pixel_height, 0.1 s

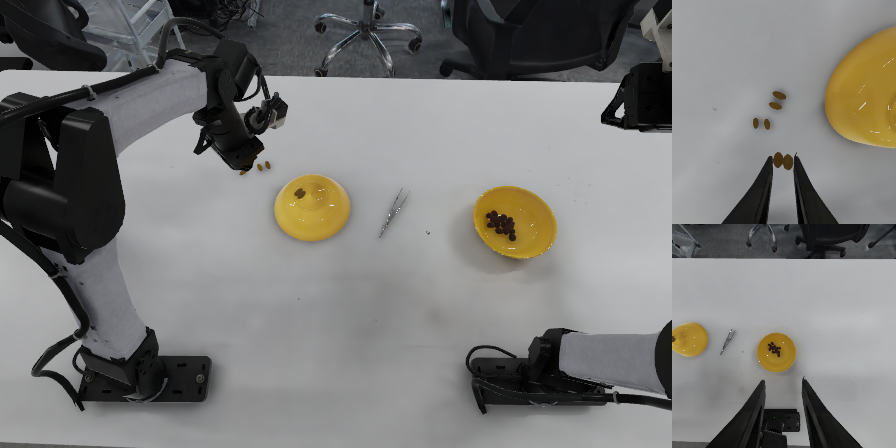R 358 393 356, 0 88 47, 100 1 -1, 34. L -180 635 466, 4 99 14, 68 8 -73, 19. Camera 715, -1 89 46, 100 1 0

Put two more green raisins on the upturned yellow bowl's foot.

R625116322500500500501 L244160082501500500499
